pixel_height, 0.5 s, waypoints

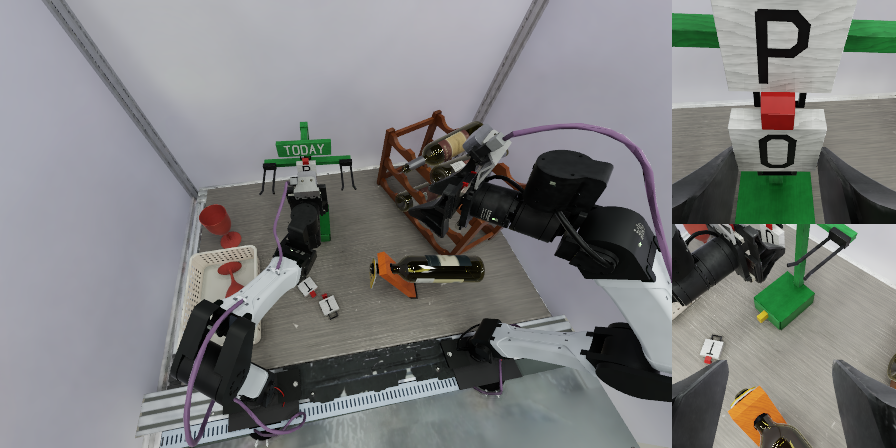R 167 382 303, -73 27 63, 65 0 76, 69. L -81 563 479, -7 -2 100, 100 -2 7, 50. Camera 824, 0 84 54, 100 1 0

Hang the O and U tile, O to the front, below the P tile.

R425198442500500500501 L310190256499500500489
